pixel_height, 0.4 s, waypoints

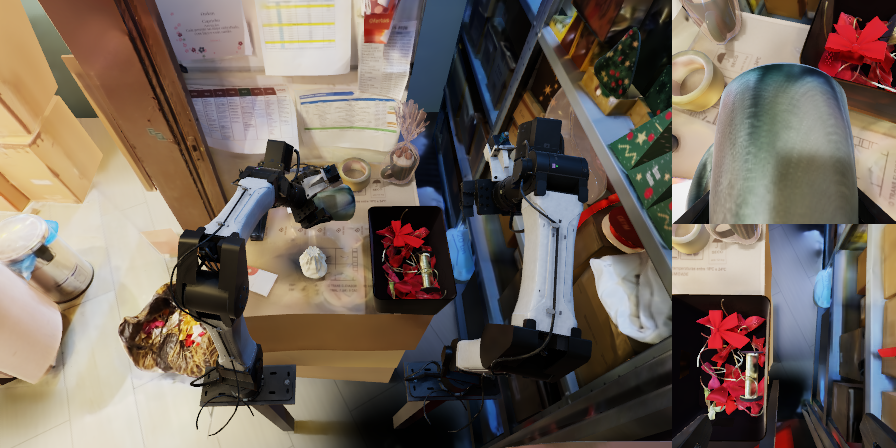R 307 612 457, 0 89 46, 100 -1 2, 95. L -33 759 559, 60 74 29, 34 9 -93, 79. Camera 921, 0 83 55, 100 0 0

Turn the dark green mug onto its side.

L330192159517509455458
